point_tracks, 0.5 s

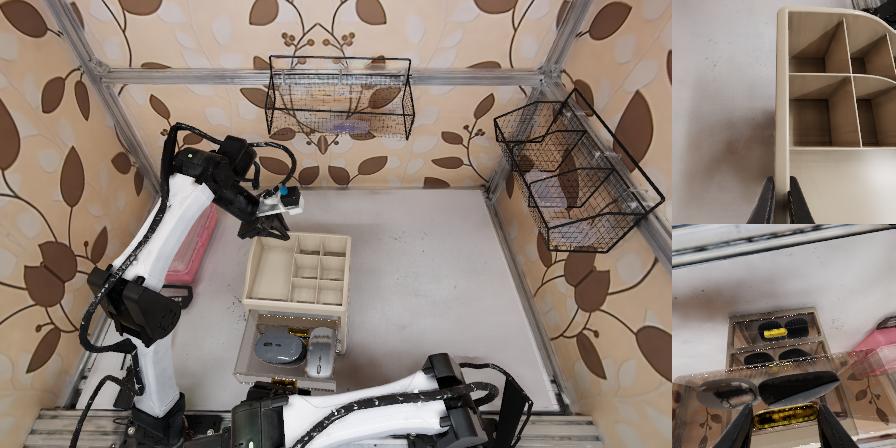R -95 296 625, -6 4 100, -98 -18 -5, 47. L -112 21 762, 64 52 56, -9 78 -62, 9. Camera 883, -1 -63 -78
0: (274.6, 427.1, 0.505)
1: (301.1, 394.0, 0.627)
2: (263.9, 388.2, 0.624)
10: (240.0, 202.9, 0.694)
11: (282.8, 239.2, 0.753)
12: (285.2, 228.5, 0.771)

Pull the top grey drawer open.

0: (273.8, 428.6, 0.506)
1: (304.4, 396.4, 0.628)
2: (258.6, 390.1, 0.623)
10: (240.5, 202.7, 0.695)
11: (283.3, 237.7, 0.757)
12: (285.1, 229.4, 0.771)
